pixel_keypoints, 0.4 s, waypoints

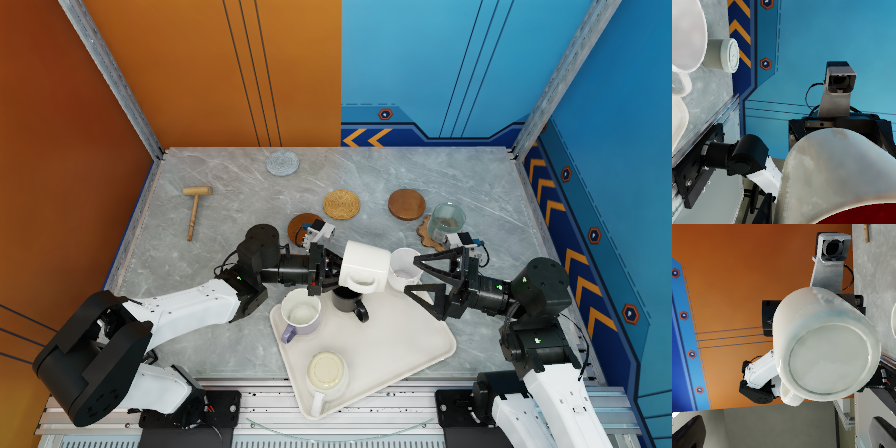R 136 91 613, -96 -22 16, -1 63 78, 92. L 36 93 692, 100 6 6, 8 -60 -79, 11. Camera 847, 0 -55 -84

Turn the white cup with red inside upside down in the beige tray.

R651600502587545497574596507 L456561480520563470519570461
